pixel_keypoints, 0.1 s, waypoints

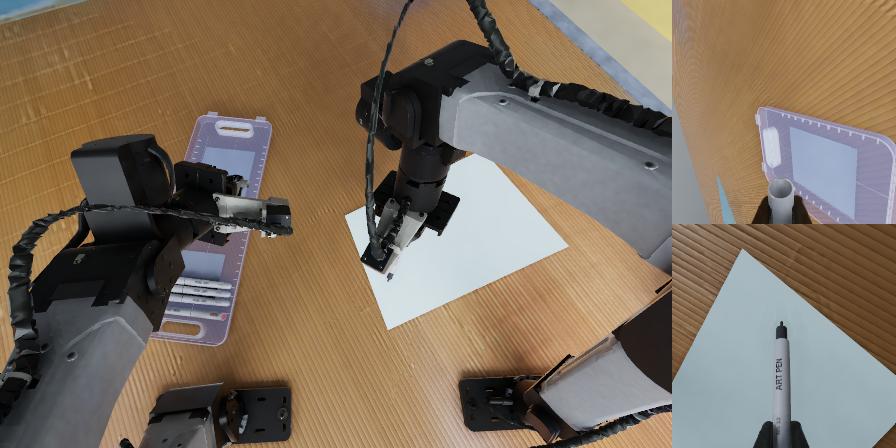R 103 20 489, 1 62 79, -84 -43 35, 11. L -148 -59 477, 22 -43 87, -15 87 47, 11. Camera 560, 1 -36 -93

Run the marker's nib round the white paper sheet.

R587442498583538489568526489 L350491500400449495400430506
